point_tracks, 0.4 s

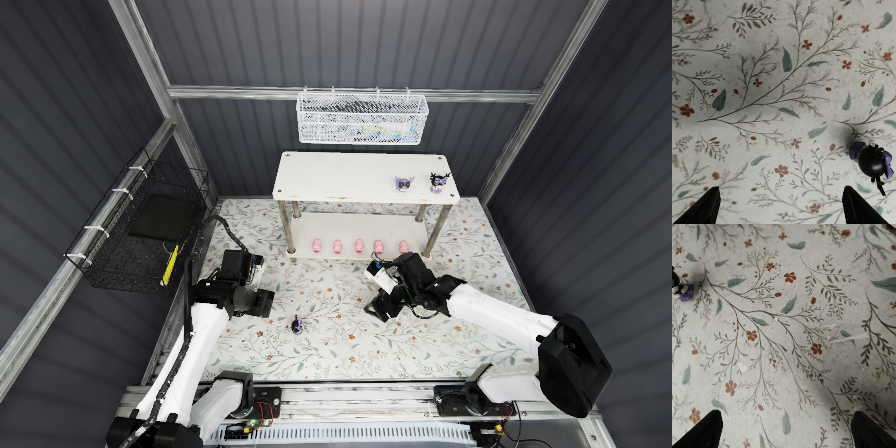R 115 222 834, -58 32 75, 59 -46 66, 82. L -220 214 787, 6 31 95, 98 15 -11, 77. Camera 885, 1 -64 -77
0: (407.0, 294.4, 0.745)
1: (366.1, 311.7, 0.801)
2: (383.8, 289.5, 0.868)
10: (239.6, 298.8, 0.673)
11: (273.0, 304.9, 0.782)
12: (239.2, 298.6, 0.792)

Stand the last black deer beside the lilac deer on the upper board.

0: (385.0, 300.9, 0.760)
1: (343.9, 320.6, 0.795)
2: (355.8, 293.2, 0.870)
10: (239.7, 296.7, 0.676)
11: (273.8, 300.8, 0.786)
12: (240.4, 294.0, 0.798)
